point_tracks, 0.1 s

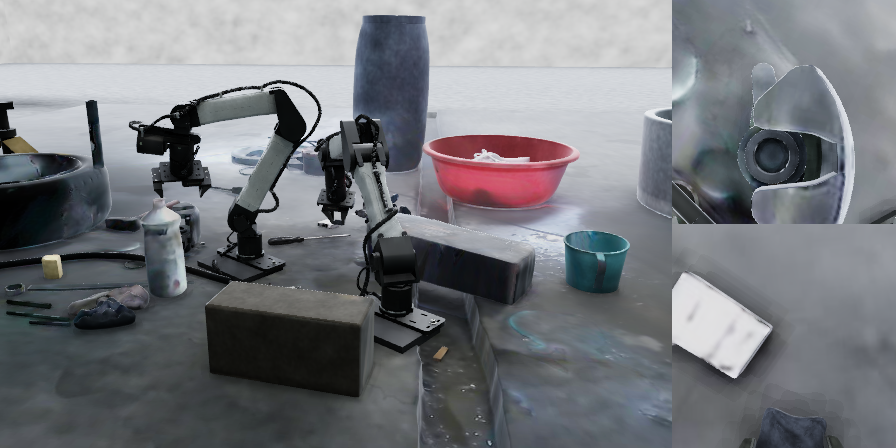R 6 -11 1715, 5 74 67, 98 10 -20, 30. L -399 -77 1506, -20 63 75, 94 -9 33, 92. Camera 558, 0 -95 -31
0: (335.8, 188.1, 1.635)
1: (329.8, 219.2, 1.719)
2: (346.3, 221.0, 1.710)
10: (181.7, 160.8, 1.416)
11: (203.6, 192.5, 1.524)
12: (158.9, 195.6, 1.487)

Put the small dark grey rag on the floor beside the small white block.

0: (335.5, 189.9, 1.639)
1: (335.7, 222.2, 1.718)
2: (342.3, 222.7, 1.713)
10: (187.0, 160.9, 1.414)
11: (208.6, 191.3, 1.524)
12: (164.1, 195.5, 1.486)
